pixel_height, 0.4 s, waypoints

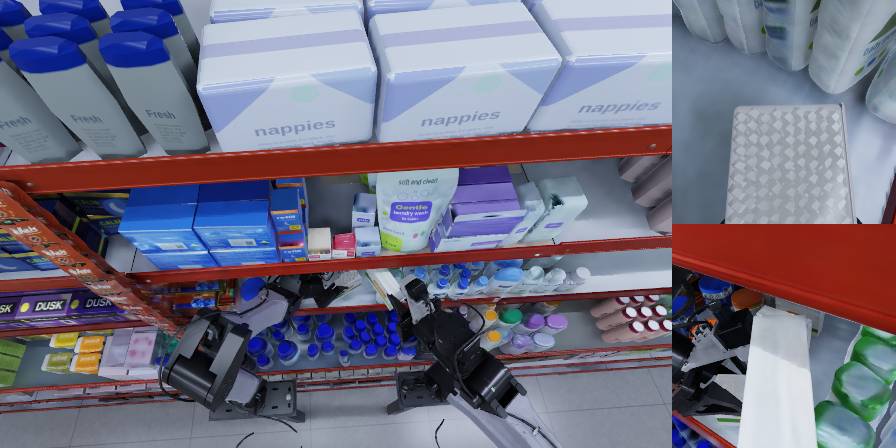R 114 753 265, -52 31 80, 84 0 54, 22. L -10 920 357, 65 67 36, 49 -1 -87, 46. Camera 980, -2 86 51, 100 2 0

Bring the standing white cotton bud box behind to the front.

R398293234501501501494 L339285050496501501496
